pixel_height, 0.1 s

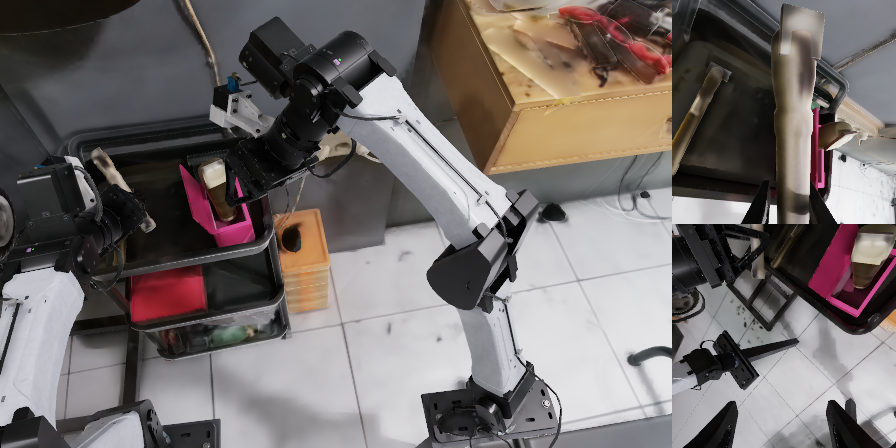R -105 552 390, -54 83 -10, 55 44 71, 65. L -307 656 432, 8 63 77, 75 -55 37, 25. Camera 848, 2 85 52, 100 -2 0

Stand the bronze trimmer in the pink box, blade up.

R250191296500500500499 L142193240527519511475
